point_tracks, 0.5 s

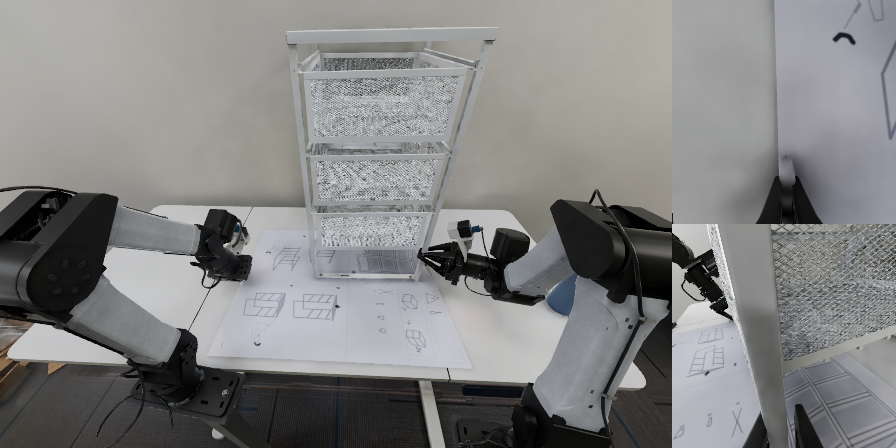R 225 77 642, -90 -20 38, 43 -51 75, 18. L -267 148 714, 7 46 88, 99 4 -10, 8. Camera 582, -2 -77 -64
0: (475.0, 266.0, 0.596)
1: (421.8, 258.5, 0.627)
2: (424.2, 249.6, 0.656)
10: (223.6, 261.7, 0.608)
11: (247.9, 275.7, 0.713)
12: (238.5, 275.1, 0.716)

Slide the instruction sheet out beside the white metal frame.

0: (474.9, 266.2, 0.596)
1: (422.4, 256.4, 0.634)
2: (423.6, 251.7, 0.649)
10: (207.5, 255.5, 0.597)
11: (232.3, 270.6, 0.703)
12: (225.6, 270.1, 0.704)
